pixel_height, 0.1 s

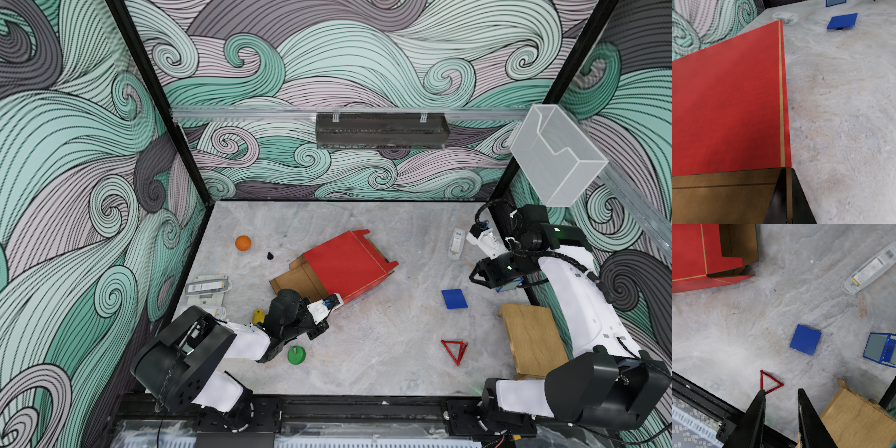R 358 662 395, -26 92 29, 89 11 44, 26. L -15 820 376, 67 50 55, 49 26 -83, 3. Camera 884, 0 76 65, 100 0 0

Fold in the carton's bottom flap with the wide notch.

R458278196511454518501 L328311063494524500497
